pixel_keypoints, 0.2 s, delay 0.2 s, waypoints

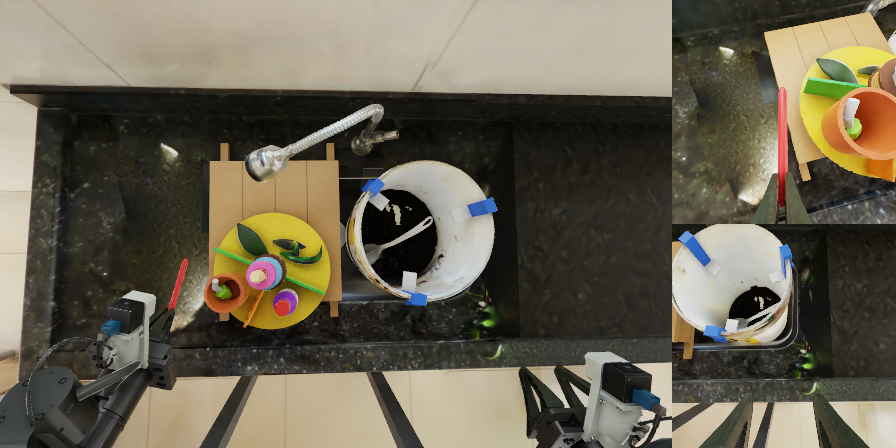R 284 206 434, -6 -50 87, 100 0 7, 50. L -256 140 483, 10 -57 82, 97 22 4, 7. Camera 692, 6 -8 -99

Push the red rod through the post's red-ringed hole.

R778872501683726500729725500 L266829336356691357343678358
